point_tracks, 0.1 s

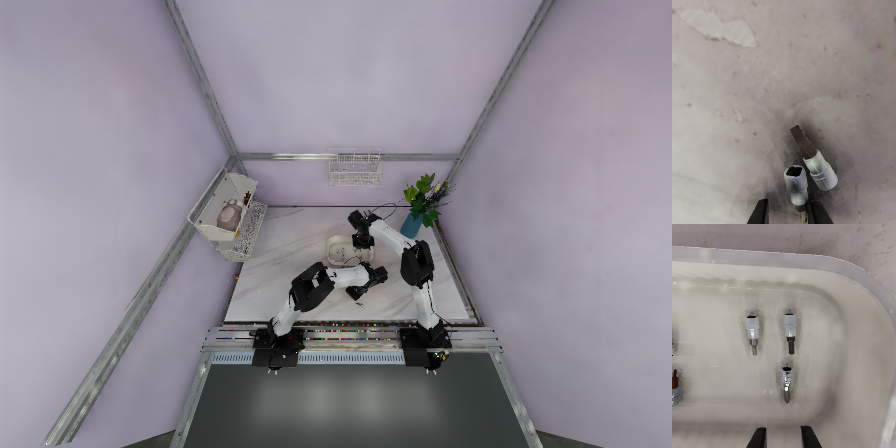R 132 120 975, 2 50 87, 100 -5 1, 18. L 84 325 903, -17 52 84, 71 -53 47, 22. Camera 919, 0 -63 -77
0: (364.0, 236.9, 0.871)
1: (357.8, 247.3, 0.975)
2: (365.1, 246.9, 0.975)
10: (360.4, 285.6, 0.803)
11: (356.3, 288.6, 0.913)
12: (350.4, 294.7, 0.893)

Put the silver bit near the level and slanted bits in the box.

0: (365.6, 235.4, 0.850)
1: (358.9, 245.7, 0.955)
2: (366.3, 245.3, 0.955)
10: (360.8, 285.4, 0.806)
11: (357.3, 288.1, 0.917)
12: (351.3, 294.5, 0.898)
